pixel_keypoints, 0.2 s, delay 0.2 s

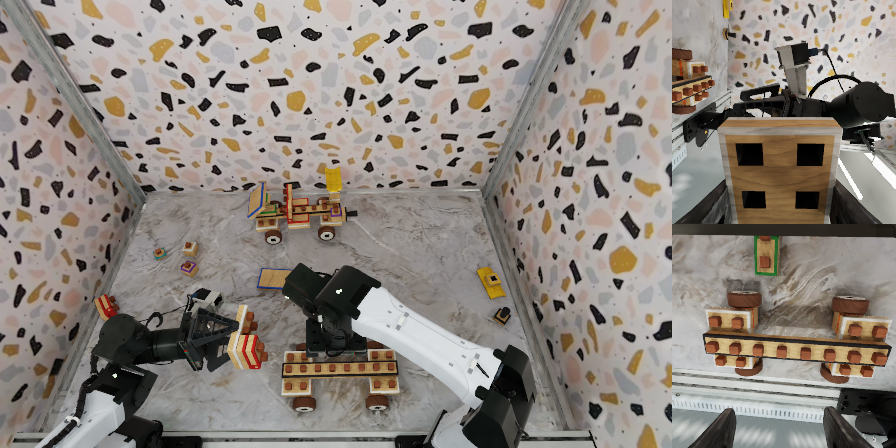R -4 244 732, -6 58 81, 100 0 8, 63. L -183 208 687, 99 -11 2, -7 -75 -66, 63. Camera 907, -3 -63 -77

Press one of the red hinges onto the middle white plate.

R501663555481700547525697537 L337679500399659520404677481
